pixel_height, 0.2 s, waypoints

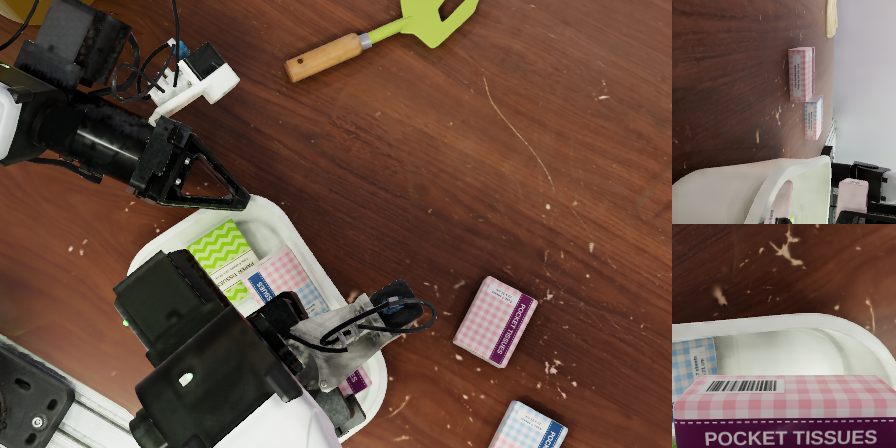R -14 661 16, 26 96 10, 51 -5 -86, 61. L -89 685 170, 88 32 -35, 27 -94 -18, 4. Camera 760, 0 98 21, 100 0 0

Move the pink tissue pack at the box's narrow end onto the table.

R317368113503501502488 L232198065502498507501
